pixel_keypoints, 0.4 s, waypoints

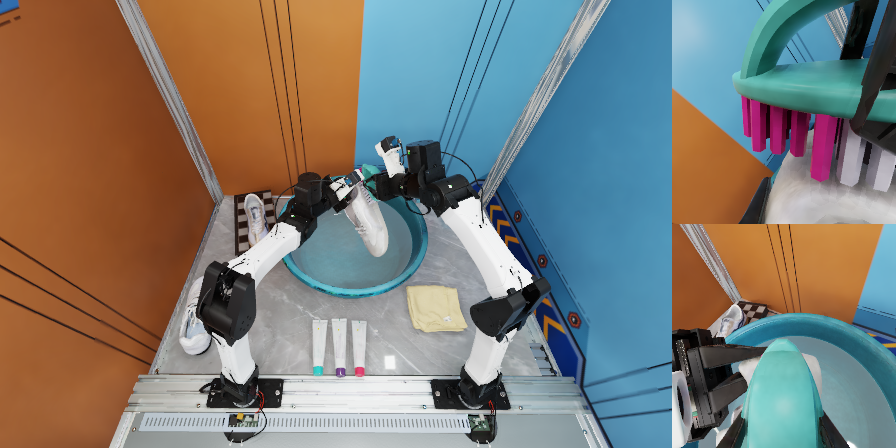R 102 -116 760, -57 -19 80, 81 -30 50, 44. L 48 -127 821, 68 -51 52, 56 82 6, 16. Camera 882, 0 -64 -77

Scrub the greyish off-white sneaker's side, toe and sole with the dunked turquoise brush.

R571445501530445507545438500 L488464503517442503514433505
